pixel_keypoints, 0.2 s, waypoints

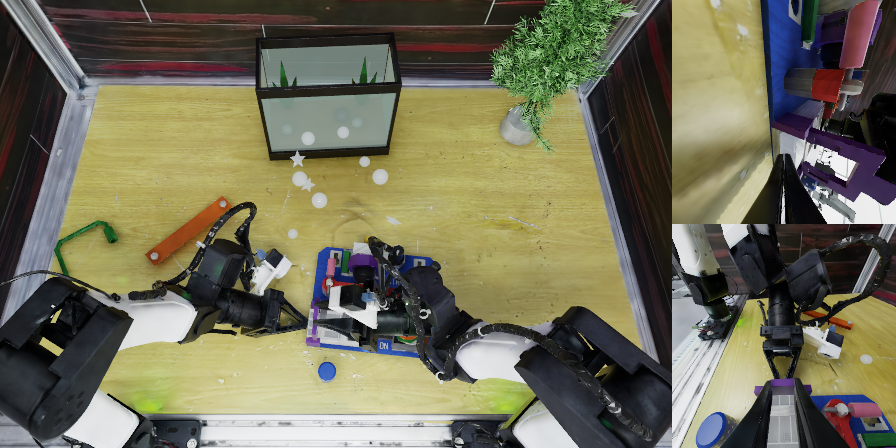R -22 146 765, -96 2 28, 10 -90 42, 23. L -62 174 834, 84 30 45, 53 -30 -79, 0. Camera 857, 1 -42 -91

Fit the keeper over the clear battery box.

R561641503486651508489622502 L402624500468646500462648500
